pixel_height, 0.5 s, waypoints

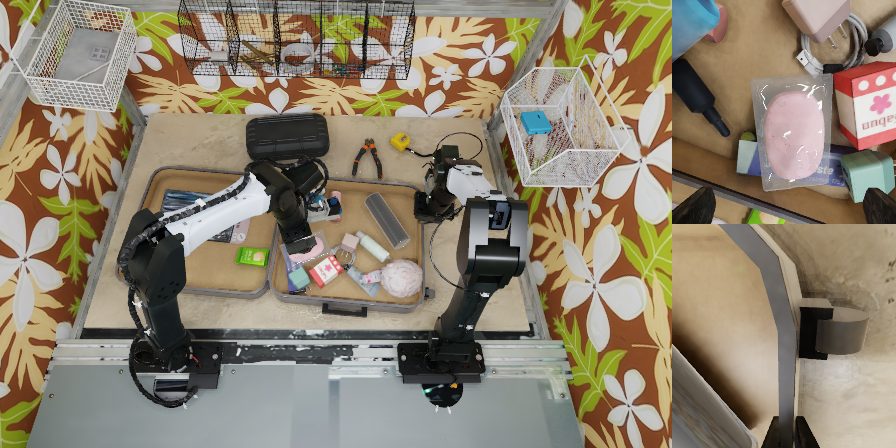R 252 906 504, -15 99 7, 98 15 -8, 9. L -70 836 422, 18 98 5, 33 -1 -94, 90. Camera 958, 2 88 47, 100 -2 0

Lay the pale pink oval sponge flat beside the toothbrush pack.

R422220052500500500496 L304234114500496502501
